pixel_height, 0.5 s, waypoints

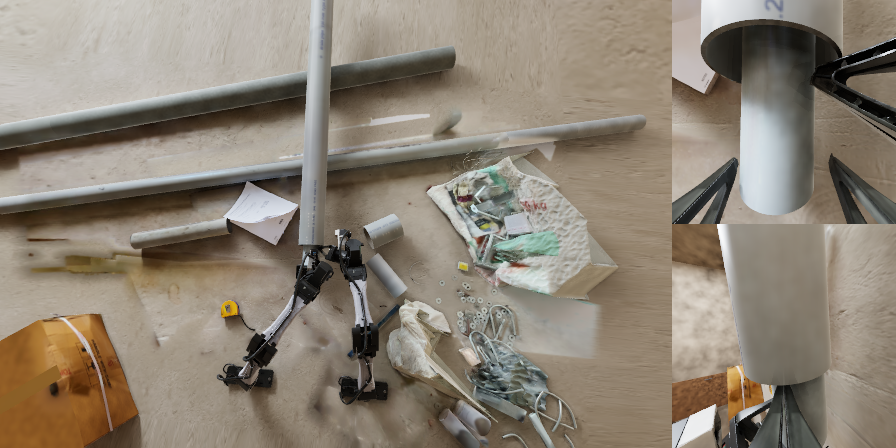R -63 1330 199, -83 40 38, 42 91 -4, 0. L -100 1356 124, -8 85 52, 99 10 -2, 92. Camera 1459, 0 97 23, 100 0 0

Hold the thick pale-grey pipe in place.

R321248131501501499500 L311266092497501501500
